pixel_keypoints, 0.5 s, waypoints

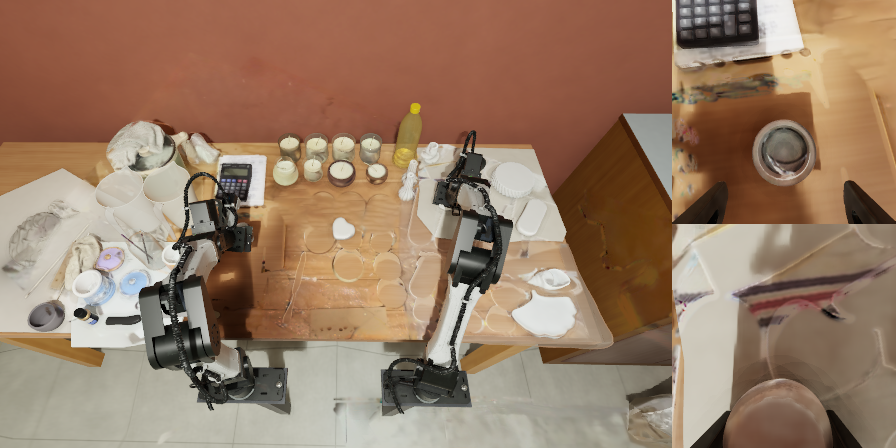R 345 -76 1111, 5 4 100, 96 26 -6, 57. L -276 27 1001, 9 -10 99, 99 12 -8, 76. Camera 948, -1 -52 -86

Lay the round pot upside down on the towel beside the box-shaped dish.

R622452499605450500625456496 L384524500418518501387511500
